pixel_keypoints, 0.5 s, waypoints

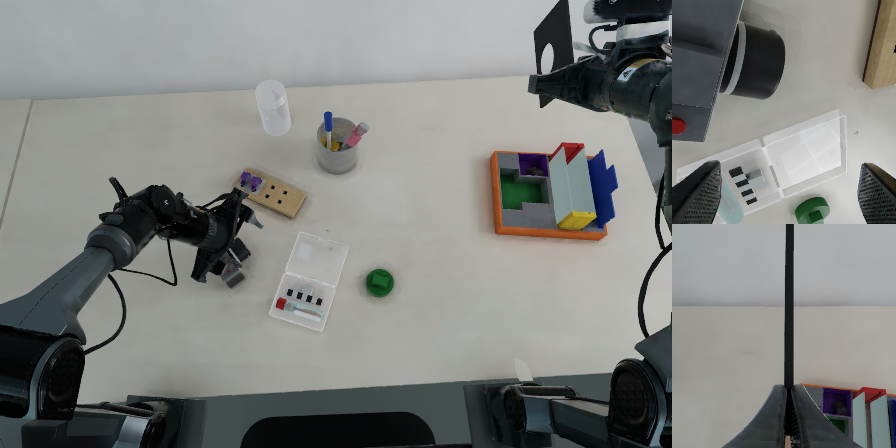R 306 -192 569, -1 -41 91, 100 -4 -1, 4. L -165 35 800, 41 24 88, 47 -88 2, 76. Camera 860, -1 -39 -92

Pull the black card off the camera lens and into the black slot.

R872289483817267483834266478 L382495500444495491405552507
